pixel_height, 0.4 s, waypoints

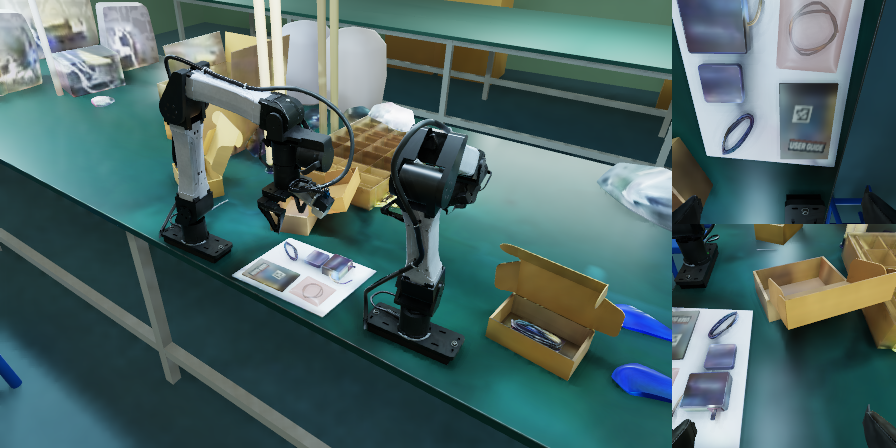R 138 609 1029, -75 43 50, 56 0 83, 91. L -107 618 971, -1 100 1, -54 0 -84, 88. Camera 785, 0 55 84, 100 0 0

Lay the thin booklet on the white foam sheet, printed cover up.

done
